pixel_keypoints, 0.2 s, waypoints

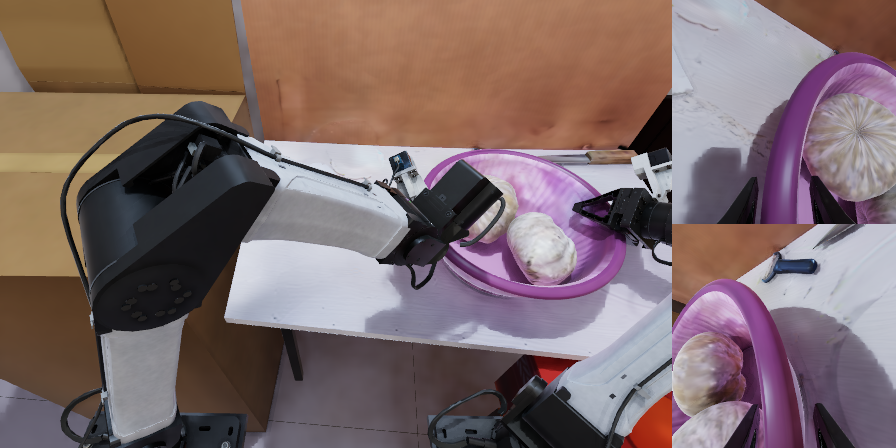R 436 -20 633, -49 -15 86, 77 38 51, 40. L 158 -9 614, 27 -16 95, 88 -36 -31, 40. Camera 558, 0 -64 -76

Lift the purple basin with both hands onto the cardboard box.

R840491490750473513756480480 L591508505599487514587493494
